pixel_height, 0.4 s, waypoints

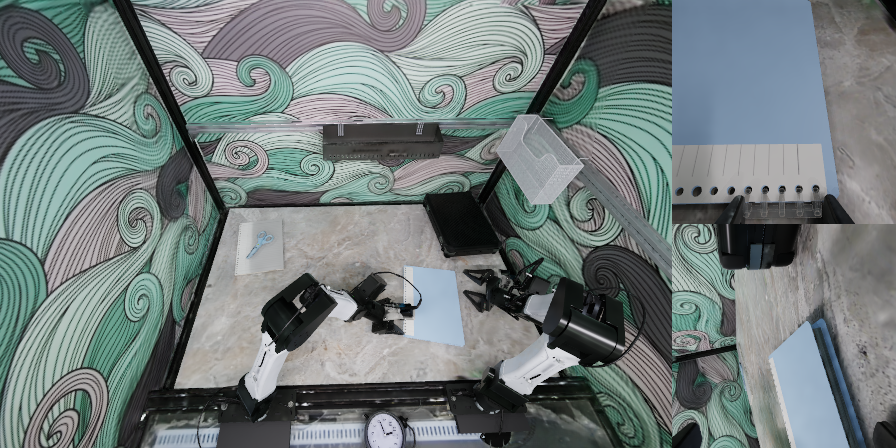R 439 832 438, -62 38 69, 23 92 -30, 93. L 201 875 314, 80 58 -16, -19 -2 -98, 42. Camera 889, 0 76 64, 100 1 0

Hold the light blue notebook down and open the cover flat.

R460280051501503498501 L400324014499498503458
